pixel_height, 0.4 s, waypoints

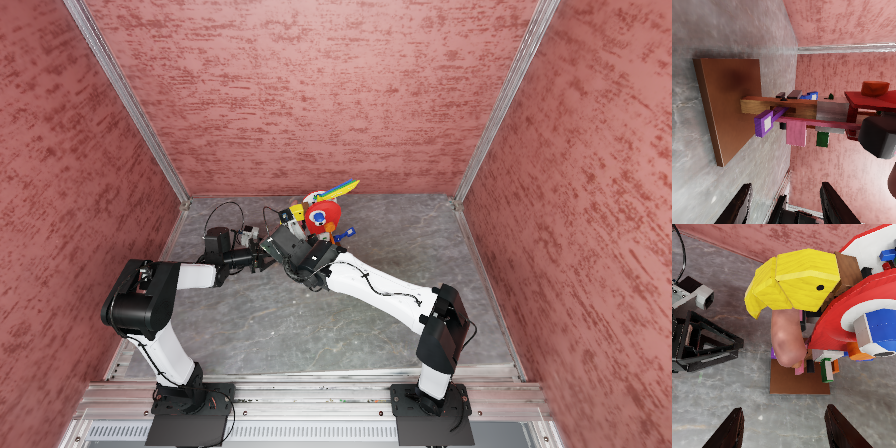R -93 631 443, -14 64 76, 92 -19 33, 51. L -181 761 513, 89 26 37, 25 -97 6, 45. Camera 889, 0 77 64, 100 0 0

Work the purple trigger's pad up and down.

R302243283503500504501 L278252126499500500499
